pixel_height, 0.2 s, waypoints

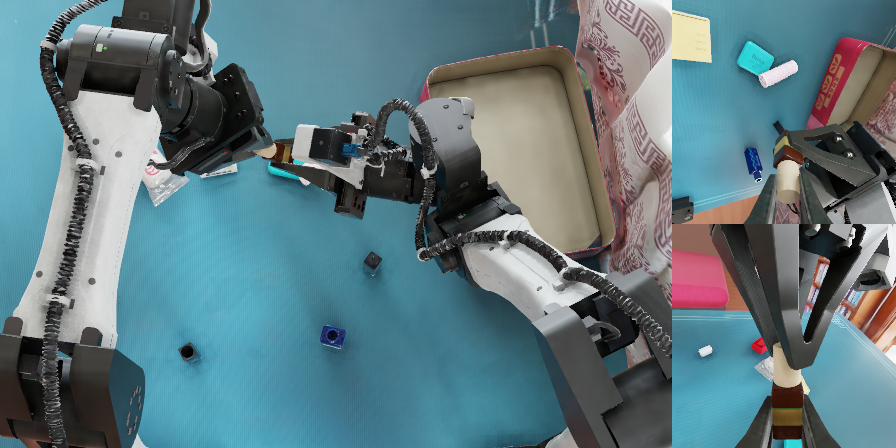R -54 891 284, -96 20 22, 19 -16 97, 19. L -80 853 285, 47 88 4, 81 -45 38, 16. Camera 1058, 0 97 23, 100 0 0

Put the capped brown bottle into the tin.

R285156167500500500487 L258143206501501501484
